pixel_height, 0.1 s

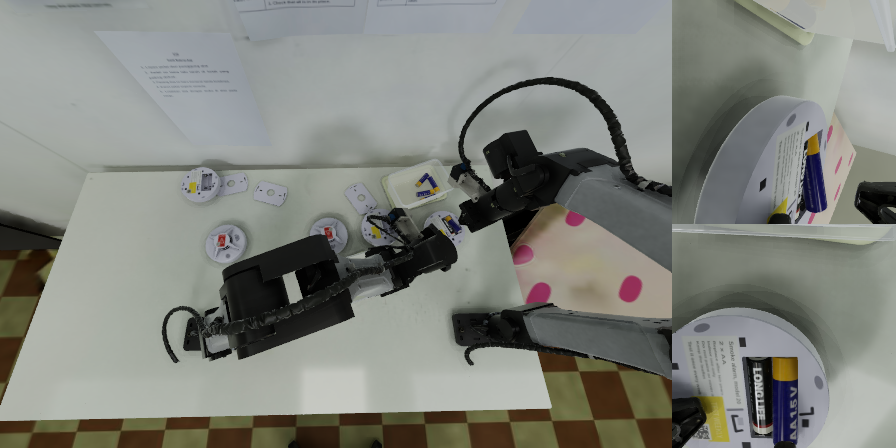R 314 549 206, -10 99 4, 91 7 41, 0. L 262 580 180, 67 49 56, 40 -87 29, 0. Camera 627, 1 94 34, 100 -1 0

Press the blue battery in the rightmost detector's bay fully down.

R462223071501499501500 L430239020496501510500
